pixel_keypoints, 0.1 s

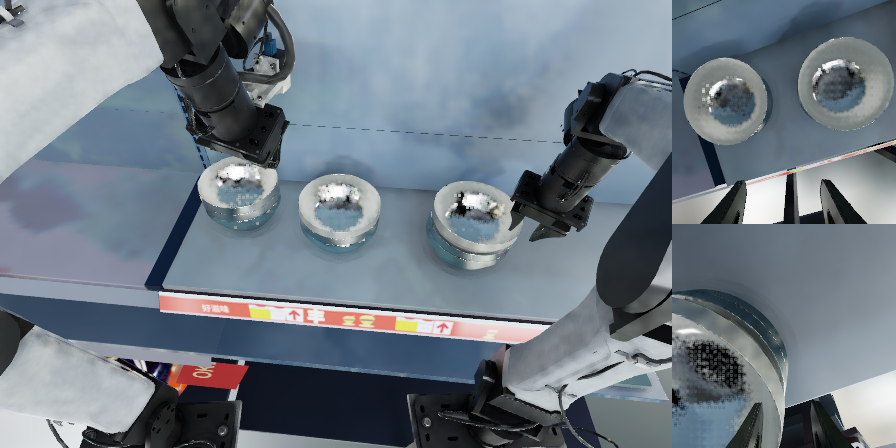R 316 10 570, -4 57 82, 83 47 -29, 34. L -110 -97 478, 9 28 96, 92 35 -19, 53. Camera 575, 2 -63 -78

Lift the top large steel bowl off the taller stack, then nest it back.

R727437501679503492691512510 L387318499444409500401387498
